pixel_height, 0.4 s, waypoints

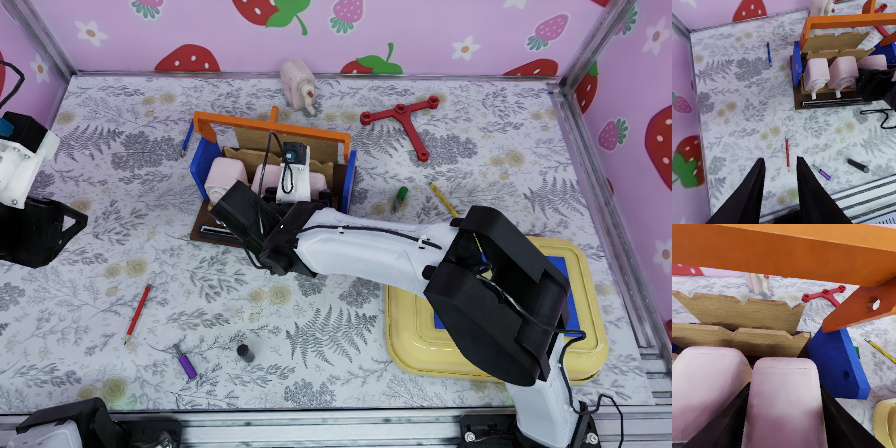R -33 603 377, 18 53 83, 98 -9 -15, 56. L -321 453 243, 14 82 56, 97 1 -25, 31. Camera 696, 2 88 47, 100 -3 0

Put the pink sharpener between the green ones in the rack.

R312196082492498509458 L063220244499500500499
